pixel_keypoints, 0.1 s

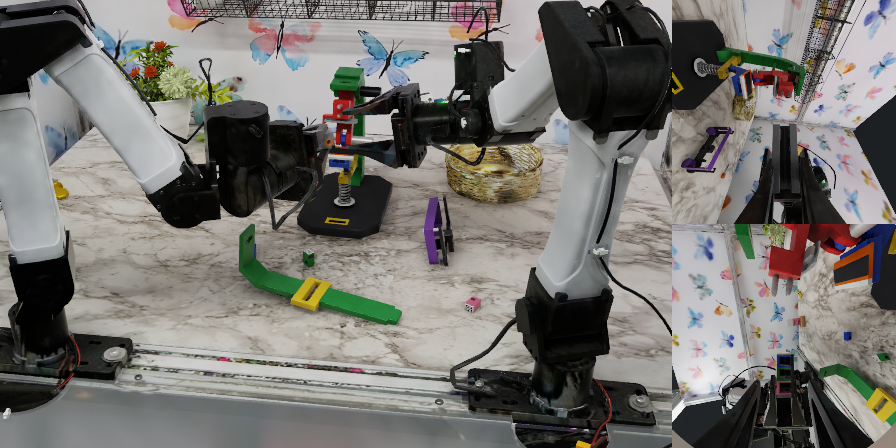R 27 -129 1089, -94 2 33, 15 91 38, 49. L -22 -112 1074, 50 -41 77, -13 -91 -40, 22. Camera 617, 0 -88 -48

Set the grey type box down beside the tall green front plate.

R606352500516327500523393499 L434423498484359498488392494
